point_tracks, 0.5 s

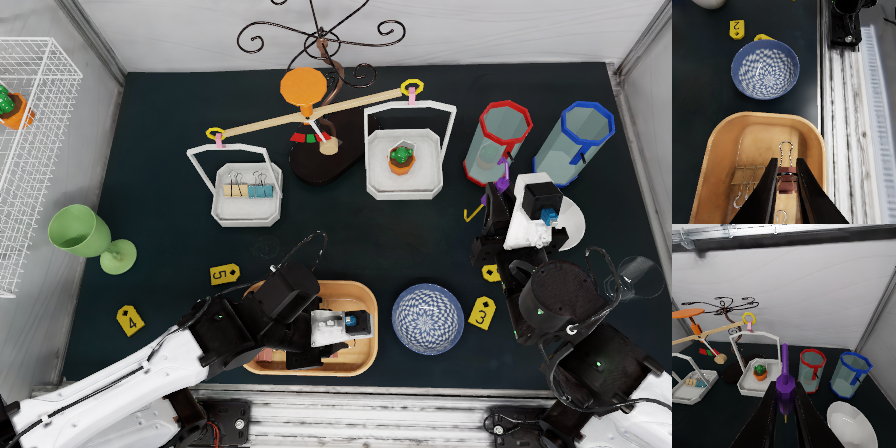R 214 -42 608, -8 -88 47, 99 -10 -2, 14. L 6 185 751, 66 28 70, 3 91 -40, 17. Camera 876, -7 -39 -92
0: (525.3, 277.4, 0.551)
1: (486.9, 193.3, 0.608)
2: (513.0, 190.5, 0.608)
10: (285.0, 329.2, 0.668)
11: (340.2, 350.1, 0.744)
12: (339.3, 327.0, 0.759)

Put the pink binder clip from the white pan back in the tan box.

0: (525.3, 277.4, 0.551)
1: (492.3, 192.6, 0.608)
2: (507.7, 191.0, 0.608)
10: (288.1, 328.7, 0.671)
11: (343.7, 349.2, 0.746)
12: (344.0, 330.6, 0.757)
